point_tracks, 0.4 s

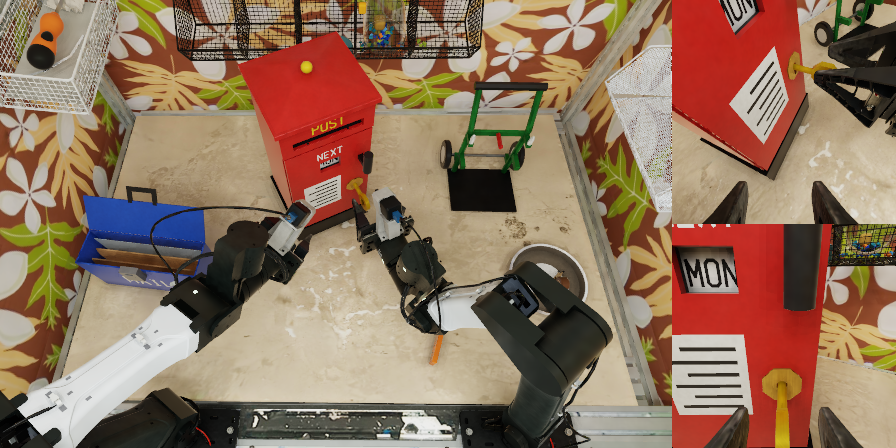R 60 -46 799, -41 -83 38, 91 -38 17, 46. L -71 13 752, 45 -44 78, 77 63 -9, 45. Camera 855, -2 -45 -89
0: (396.2, 253.3, 0.753)
1: (351.4, 206.6, 0.794)
2: (382.3, 193.9, 0.805)
10: (257.8, 265.8, 0.658)
11: (310.9, 242.6, 0.749)
12: (283.3, 219.9, 0.754)

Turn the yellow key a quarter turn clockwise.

0: (395.8, 254.1, 0.763)
1: (351.3, 209.1, 0.807)
2: (381.1, 196.6, 0.818)
10: (257.8, 265.9, 0.658)
11: (310.9, 242.6, 0.749)
12: (283.4, 220.0, 0.754)
